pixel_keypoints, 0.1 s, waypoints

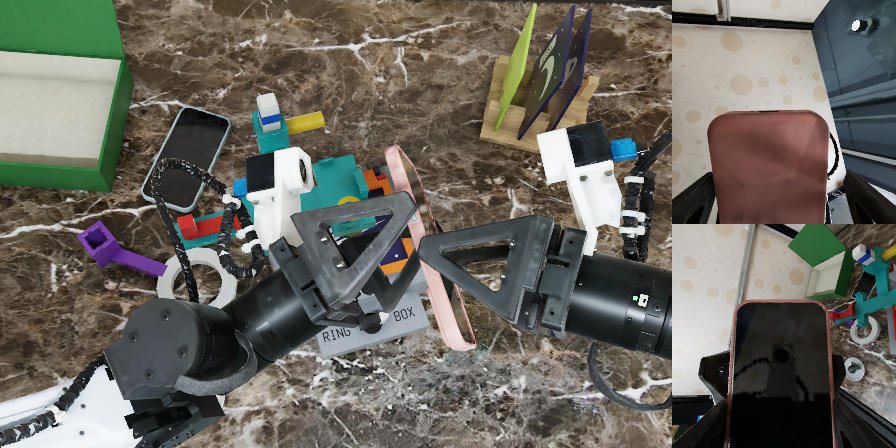R 81 23 508, -90 -23 37, 32 20 93, 74. L 55 0 516, 81 -57 -16, -31 -17 -94, 93. Camera 850, 4 -40 -92

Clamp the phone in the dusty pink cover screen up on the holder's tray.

R789620500608541535620556462 L428652507536501505573538512
